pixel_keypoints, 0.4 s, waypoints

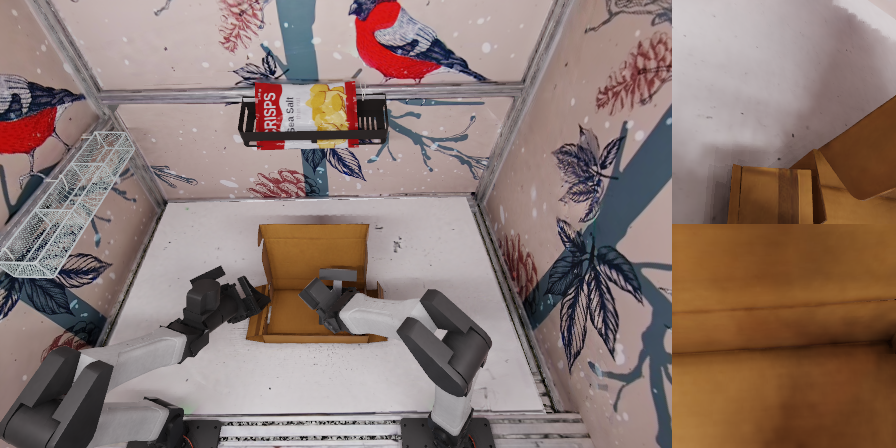R 5 255 929, 5 2 100, 100 4 -5, 41. L -213 219 918, 38 -24 89, 82 -37 -44, 70. Camera 887, -2 -65 -76

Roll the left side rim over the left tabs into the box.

R502659501491641501516643500 L398654496433614515406628496
